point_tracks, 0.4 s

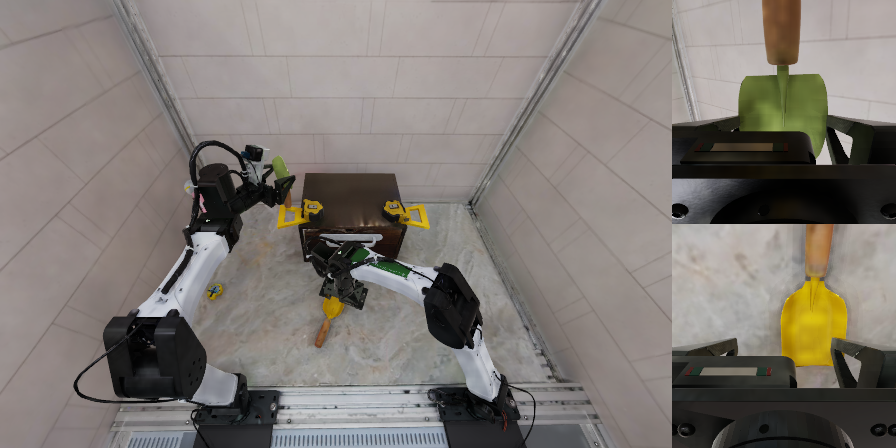R 23 239 772, 0 65 76, -94 -26 23, 85. L -147 -135 663, 59 -57 57, -80 -48 35, 72. Camera 811, 0 -64 -77
0: (344.2, 282.3, 0.681)
1: (359.5, 306.1, 0.760)
2: (327.7, 295.0, 0.784)
10: (245.7, 196.7, 0.595)
11: (269.2, 167.0, 0.679)
12: (294.1, 181.1, 0.647)

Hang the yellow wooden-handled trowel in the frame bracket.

0: (335.5, 284.0, 0.689)
1: (351.5, 307.4, 0.768)
2: (319.8, 296.1, 0.792)
10: (246.8, 199.3, 0.605)
11: (275.2, 173.6, 0.684)
12: (288.9, 181.3, 0.666)
